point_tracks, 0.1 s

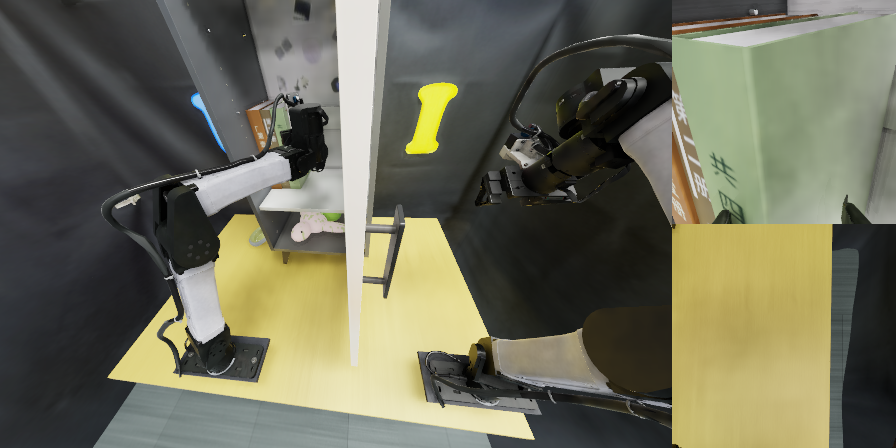R 372 -51 420, 10 31 94, 99 0 -11, 92. L -140 -277 586, -50 -55 67, 86 -37 34, 46. Camera 707, -6 -74 -67
0: (556.6, 169.9, 0.307)
1: (475.7, 201.7, 0.426)
2: (530.2, 201.0, 0.414)
10: (306.1, 145.8, 0.506)
11: (300.9, 132.9, 0.597)
12: (280.7, 137.4, 0.575)

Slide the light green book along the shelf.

0: (556.7, 169.9, 0.307)
1: (475.7, 201.7, 0.426)
2: (530.2, 200.9, 0.414)
10: (304.2, 145.2, 0.511)
11: (299.0, 132.8, 0.603)
12: (277.4, 137.6, 0.577)
